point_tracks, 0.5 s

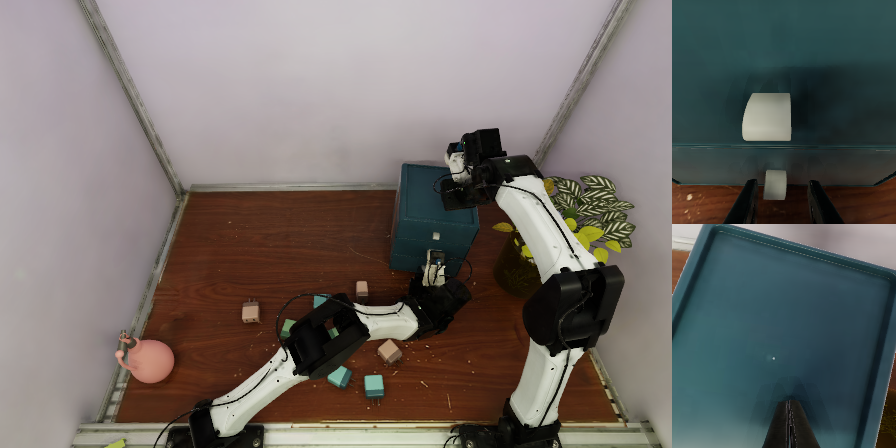R 279 -61 885, -8 11 99, 99 -12 9, 0. L 245 128 980, 14 -49 86, 99 8 -11, 34. Camera 893, 0 -63 -78
0: (473.6, 188.7, 0.766)
1: (447.1, 199.3, 0.884)
2: (455.0, 198.4, 0.886)
10: (431.4, 301.9, 0.876)
11: (437.6, 272.8, 0.977)
12: (417.2, 270.8, 0.982)

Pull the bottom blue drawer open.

0: (471.5, 196.7, 0.780)
1: (446.4, 210.9, 0.896)
2: (454.2, 209.9, 0.898)
10: (430.0, 299.8, 0.882)
11: (436.5, 272.1, 0.983)
12: (416.6, 269.5, 0.989)
